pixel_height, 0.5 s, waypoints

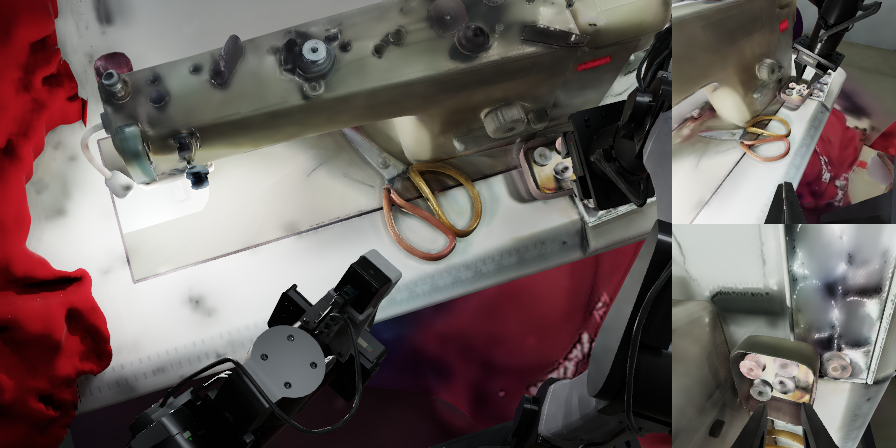R 263 943 349, -17 96 21, 26 25 -93, 26. L 38 826 183, 62 42 66, 73 0 -69, 0. Camera 989, 0 96 29, 100 0 0

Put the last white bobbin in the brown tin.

R592160074494547513499 L378292163
